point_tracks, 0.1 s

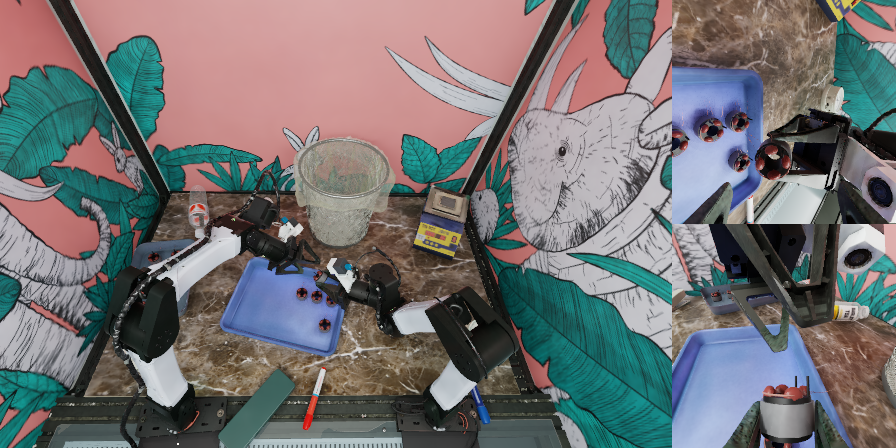R -35 153 870, -89 -21 41, 43 -70 57, 34. L -76 111 843, 76 44 48, 65 -42 -64, 70. Camera 900, 4 -63 -77
0: (363.3, 292.8, 0.821)
1: (318.5, 287.6, 0.854)
2: (327.5, 271.8, 0.885)
10: (268.7, 247.5, 0.785)
11: (317.8, 259.7, 0.814)
12: (297.9, 271.0, 0.872)

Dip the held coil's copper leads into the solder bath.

0: (376.8, 295.8, 0.814)
1: (332.9, 282.8, 0.849)
2: (340.7, 271.6, 0.873)
10: (268.7, 247.5, 0.785)
11: (317.7, 259.7, 0.814)
12: (297.9, 271.0, 0.872)
